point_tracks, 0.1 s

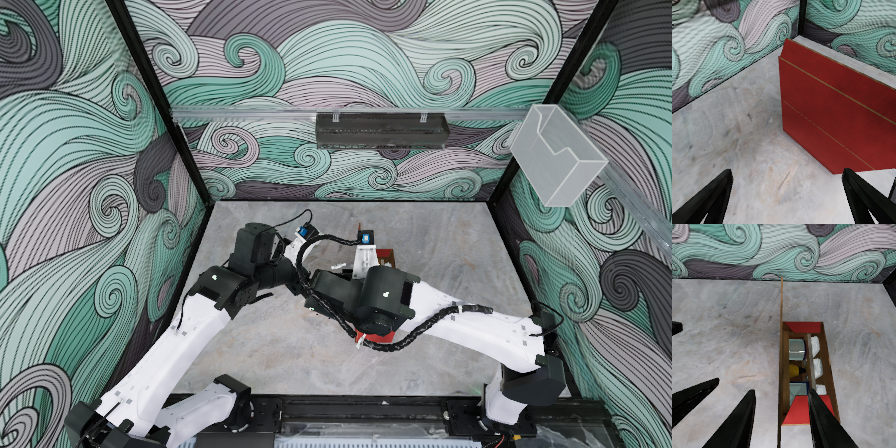R 59 110 659, 3 -19 98, 100 -1 -3, 43. L -52 93 712, 61 -6 79, 68 56 -48, 90. Camera 884, 0 -65 -76
0: (367.0, 297.9, 0.541)
1: (348.7, 274.4, 0.660)
2: (377.7, 274.4, 0.658)
10: (275.0, 272.8, 0.617)
11: (329.5, 278.4, 0.686)
12: (299.6, 249.4, 0.738)

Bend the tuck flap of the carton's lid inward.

0: (369.4, 294.6, 0.532)
1: (349.3, 267.6, 0.648)
2: (379.0, 268.5, 0.648)
10: (275.0, 272.9, 0.617)
11: (329.6, 278.5, 0.686)
12: (299.6, 249.3, 0.738)
